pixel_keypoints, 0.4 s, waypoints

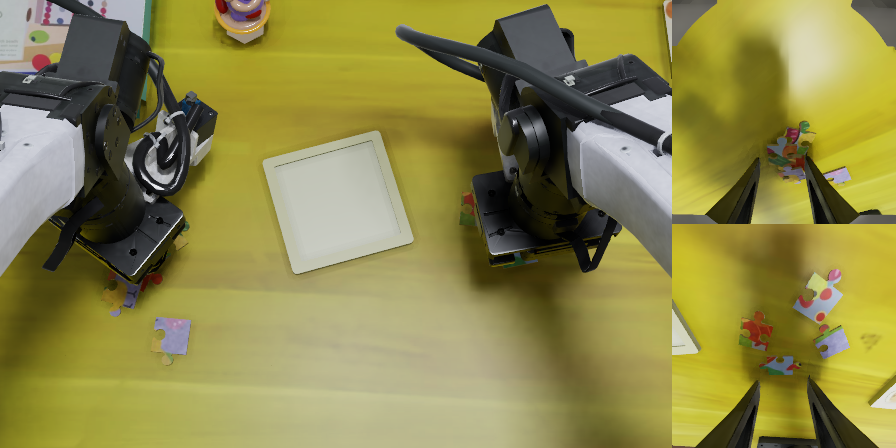R 158 14 853, 3 32 95, 98 -19 4, 46. L -172 17 874, 3 33 95, 81 55 -22, 45. Camera 853, -2 -31 -95

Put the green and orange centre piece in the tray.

R715449500654535500726515500 L263459504330567503268499504
